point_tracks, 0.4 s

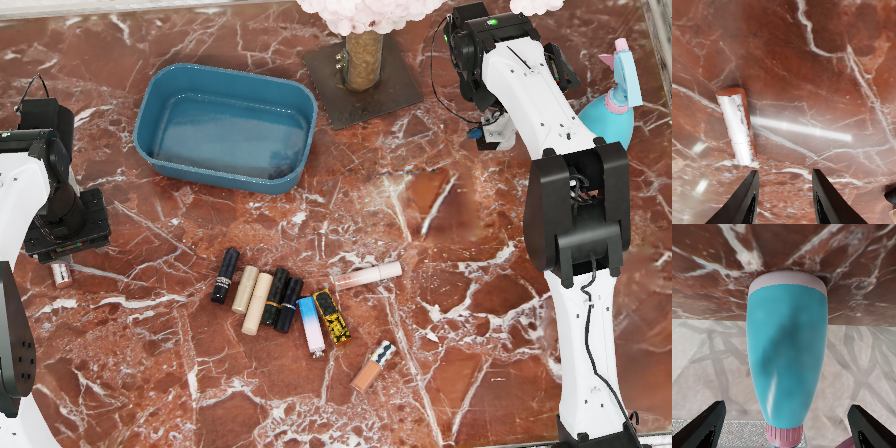R 322 -148 1192, 81 13 58, -14 -90 40, 87. L -331 33 1175, 0 43 90, 95 -28 13, 43. Camera 1149, 0 -40 -92
0: (517.1, 92.2, 1.123)
1: (590.1, 147.0, 1.171)
2: (569.9, 77.7, 1.214)
10: (55.9, 208.4, 1.067)
11: (105.9, 243.0, 1.179)
12: (58.3, 256.5, 1.171)

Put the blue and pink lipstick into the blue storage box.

0: (517.1, 92.1, 1.123)
1: (590.1, 147.2, 1.171)
2: (569.9, 77.5, 1.214)
10: (98.7, 226.1, 1.040)
11: (145.7, 258.4, 1.153)
12: (96.4, 272.9, 1.145)
